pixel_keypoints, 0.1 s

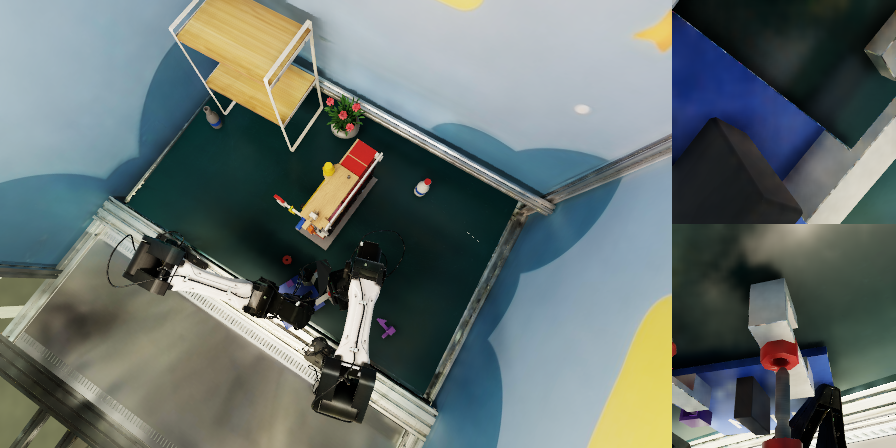R -13 202 898, -45 34 82, 32 92 -21, 14. L -78 268 951, 48 35 81, 85 7 -53, 0. Camera 1007, 1 -21 -98

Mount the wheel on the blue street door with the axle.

R516592489495597489496607492 L452620504477629506471627505
